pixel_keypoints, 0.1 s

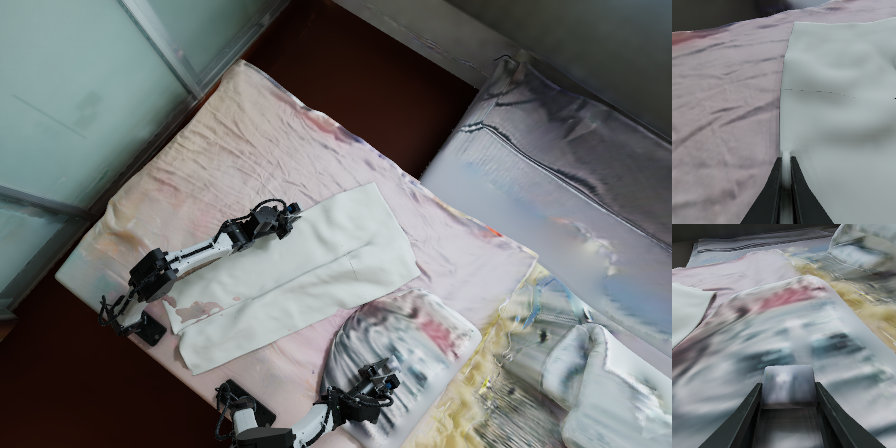R 171 454 1077, 75 -34 56, 50 85 -15, 52. L -136 -26 1190, 68 -26 68, 49 86 -16, 9. Camera 1194, -1 -17 -99

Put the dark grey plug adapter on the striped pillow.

R527750499546693502562737498 L433503500462492501460486499
